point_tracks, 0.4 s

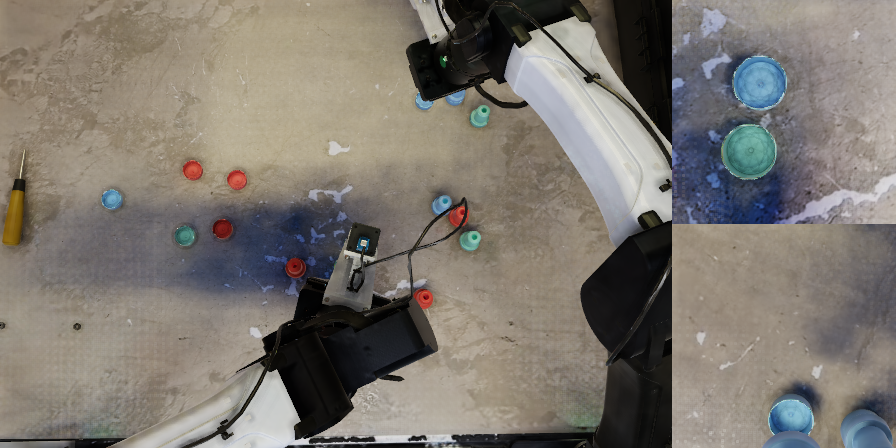R 127 -190 725, -12 -6 99, 93 -35 10, 16. L 14 86 696, 12 -28 95, 96 26 -4, 49. Camera 752, 1 -21 -98
0: (468.5, 52.1, 0.606)
1: (422.0, 79.5, 0.723)
2: (448.1, 70.3, 0.727)
10: (336.4, 341.1, 0.582)
11: (374.9, 301.9, 0.695)
12: (320.4, 287.0, 0.698)

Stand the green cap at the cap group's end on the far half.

0: (465.5, 58.1, 0.617)
1: (426.4, 83.8, 0.736)
2: (441.9, 78.2, 0.738)
10: (329.4, 330.6, 0.584)
11: (367.9, 289.0, 0.696)
12: (312.3, 275.9, 0.698)
